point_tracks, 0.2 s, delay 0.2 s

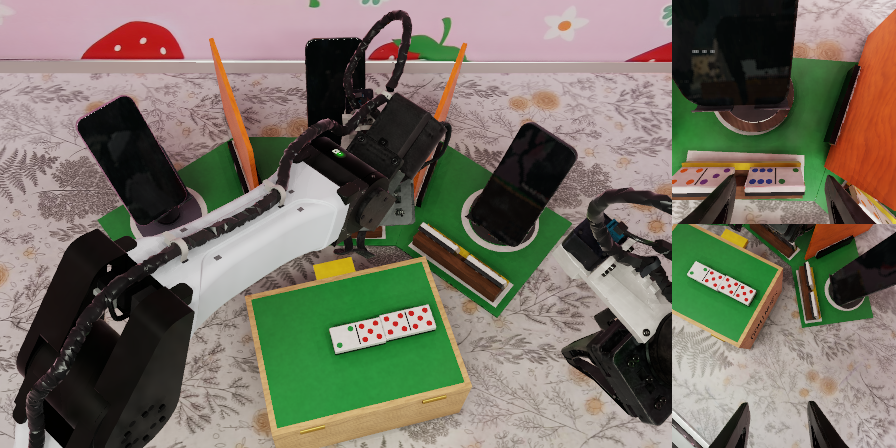R 218 98 583, -34 8 94, 75 -57 32, 44. L 34 -36 831, 4 -7 100, 100 -5 -4, 65. Camera 759, 0 -53 -85
0: (715.7, 352.8, 0.471)
1: (570.1, 364.1, 0.573)
2: (617.6, 316.7, 0.593)
10: (363.8, 197.4, 0.711)
11: (399.1, 192.5, 0.829)
12: (328.6, 196.0, 0.833)

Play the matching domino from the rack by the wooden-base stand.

0: (721.4, 351.1, 0.470)
1: (570.8, 359.5, 0.570)
2: (619.4, 314.1, 0.592)
10: (364.6, 201.2, 0.717)
11: (397.4, 197.3, 0.836)
12: (328.3, 200.0, 0.838)
